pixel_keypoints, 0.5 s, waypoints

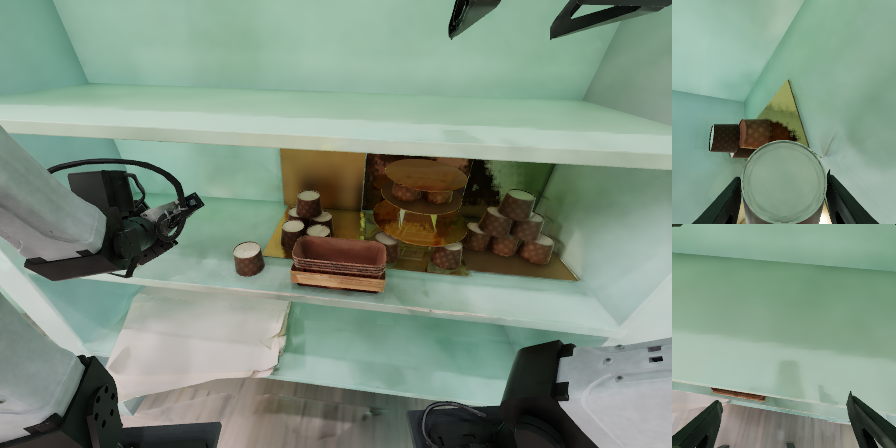R 155 -178 240, -4 -1 100, 100 -2 4, 92. L -372 6 556, -32 -11 94, 50 83 26, 57. Camera 402, 2 -83 -56

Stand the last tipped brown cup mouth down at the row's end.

R855065499612198500735200500 L288509548339496538305474543
